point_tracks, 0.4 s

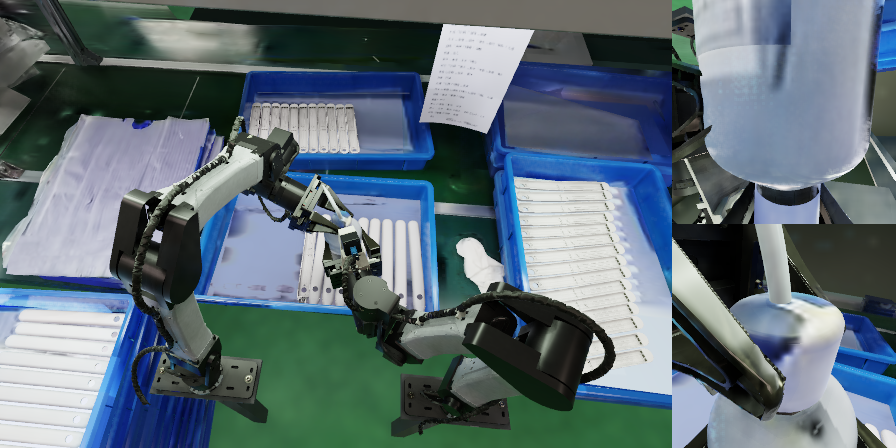R 18 28 777, -25 -79 56, 96 -26 5, 70. L 13 -3 725, 88 46 6, 41 -82 40, 37. Camera 874, 2 -53 -85
0: (361.6, 290.8, 0.710)
1: (323.3, 243.8, 0.775)
2: (366.1, 232.0, 0.779)
10: (286.3, 192.6, 0.719)
11: (349.0, 210.3, 0.737)
12: (337.0, 235.1, 0.714)

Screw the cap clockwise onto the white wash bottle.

0: (370.6, 287.7, 0.712)
1: (333.1, 243.1, 0.774)
2: (355.1, 233.3, 0.780)
10: (287.4, 195.7, 0.728)
11: (345.5, 220.8, 0.739)
12: (341.4, 229.5, 0.731)
